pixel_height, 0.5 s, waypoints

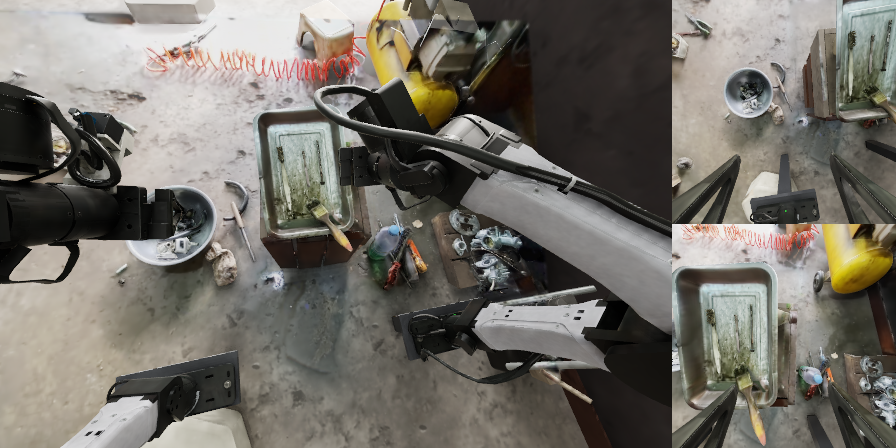R 105 408 279, -7 81 58, 99 -2 15, 91. L -252 369 144, -1 91 41, 100 0 1, 91. Camera 598, 10 94 34, 99 -10 0

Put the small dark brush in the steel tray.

R377164199499498501501 L144211229500499500500
